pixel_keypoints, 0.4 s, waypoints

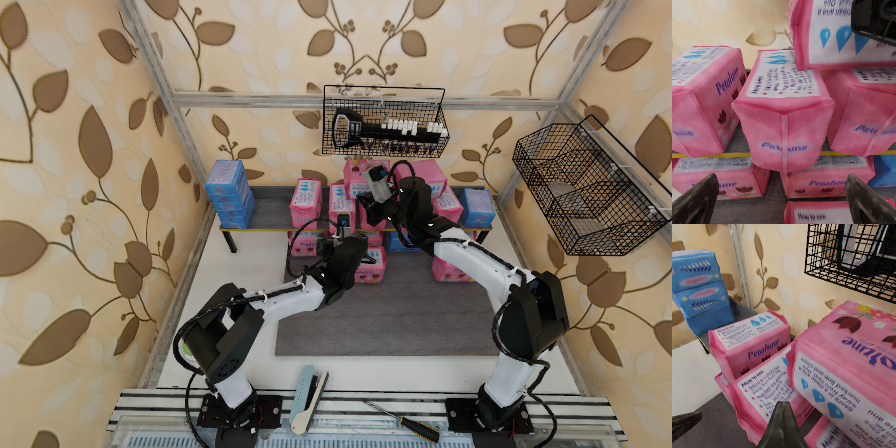R 67 -73 832, -68 -35 65, 71 -54 46, 0. L 16 29 862, 1 -56 83, 100 2 1, 92. Camera 882, 0 -64 -77

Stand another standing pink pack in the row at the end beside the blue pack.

R559482500 L505550511527509507485508510
